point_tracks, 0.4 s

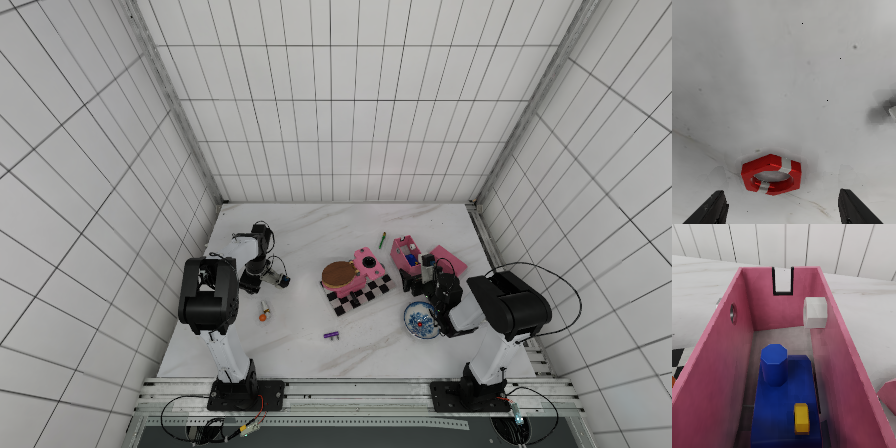R 271 156 947, -30 -49 82, 95 -22 21, 90. L -283 203 940, -26 61 75, -19 73 -66, 69. Camera 882, 0 -64 -76
0: (434.0, 292.8, 0.849)
1: (399.4, 272.8, 0.935)
2: (427.6, 264.6, 0.958)
10: (255.6, 265.6, 0.850)
11: (249.2, 294.2, 0.911)
12: (259.1, 271.8, 0.969)

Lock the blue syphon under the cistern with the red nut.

0: (430.9, 288.8, 0.856)
1: (396.7, 268.4, 0.940)
2: (424.9, 260.1, 0.963)
10: (256.1, 266.4, 0.862)
11: (250.2, 293.6, 0.927)
12: (259.6, 271.4, 0.982)
